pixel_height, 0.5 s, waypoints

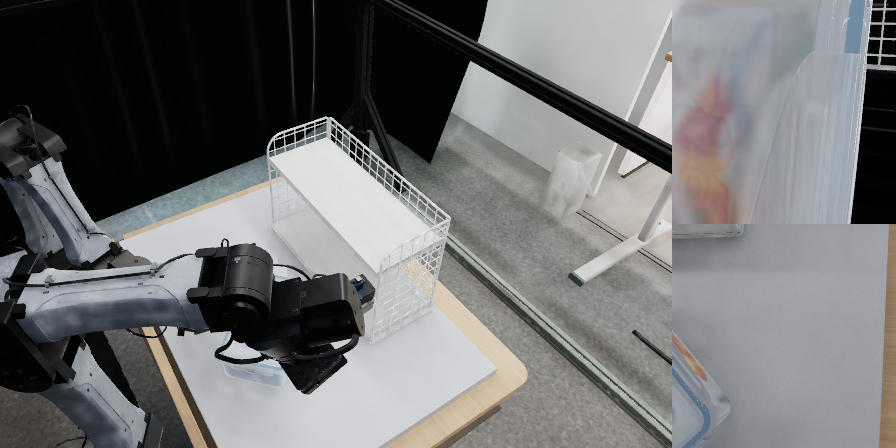R -22 644 425, 27 88 40, 58 18 -79, 59. L -181 789 605, 95 30 5, 30 -95 -1, 32. Camera 901, 0 69 73, 100 0 0

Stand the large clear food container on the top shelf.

R318353257500500500501 L207237263498473498489
